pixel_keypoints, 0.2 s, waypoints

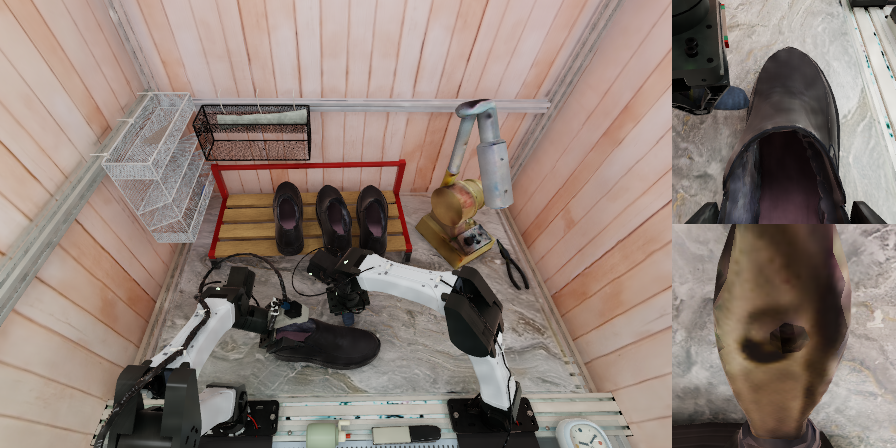R 29 227 859, 0 53 85, 98 -17 11, 33. L -86 259 765, 82 36 44, 0 77 -64, 68. Camera 871, 1 -64 -77

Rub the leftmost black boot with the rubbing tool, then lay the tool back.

R496592502480629477488630476 L419639506464671529464643494
